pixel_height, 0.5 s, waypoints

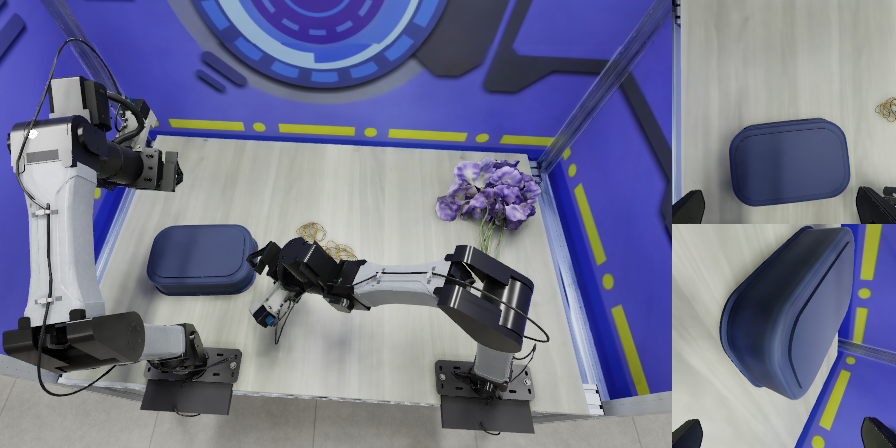R -157 766 324, -76 54 35, -50 -84 22, 92. L -337 562 427, 4 88 47, 100 -1 -8, 91. Camera 873, 0 87 50, 100 0 0

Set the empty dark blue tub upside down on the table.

R270272104499500497501 L155176311500500500501
